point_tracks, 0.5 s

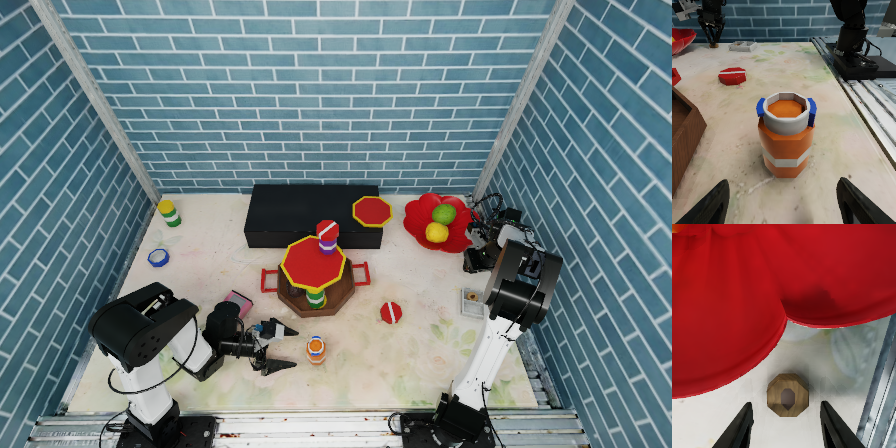R 417 131 1021, -7 43 90, 99 -10 12, 46. L -107 308 830, 96 18 22, 1 76 -65, 74. Camera 890, 1 -64 -77
0: (492.5, 253.2, 0.913)
1: (463.1, 268.5, 1.017)
2: (483.5, 265.8, 1.025)
10: (243.1, 343.9, 0.804)
11: (291.3, 368.3, 0.800)
12: (294.0, 330.3, 0.861)

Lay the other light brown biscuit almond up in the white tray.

0: (490.5, 253.6, 0.921)
1: (461.8, 268.5, 1.026)
2: (482.5, 265.8, 1.033)
10: (243.1, 343.9, 0.804)
11: (291.3, 368.4, 0.800)
12: (294.1, 330.3, 0.861)
